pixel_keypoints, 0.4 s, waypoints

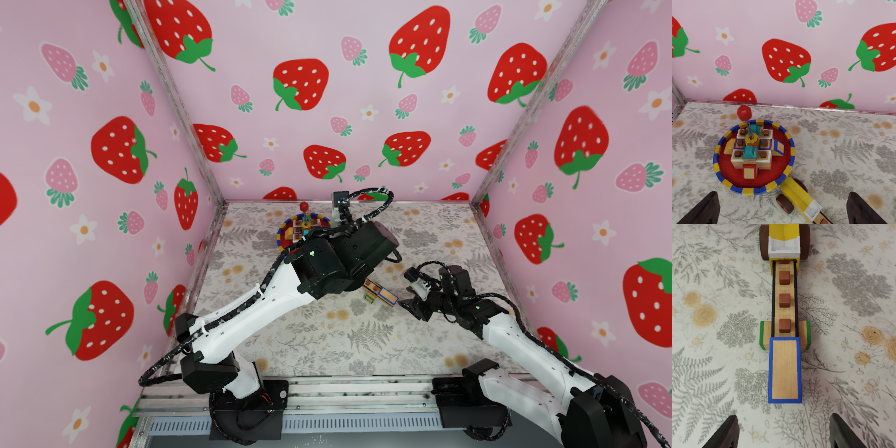R 212 221 833, -60 8 80, 61 -60 52, 53. L 4 4 632, -10 -47 88, 99 -7 8, 75. Camera 904, 2 -63 -78

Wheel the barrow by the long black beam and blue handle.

R604617497562622494576593500 L508546500523500500479504499
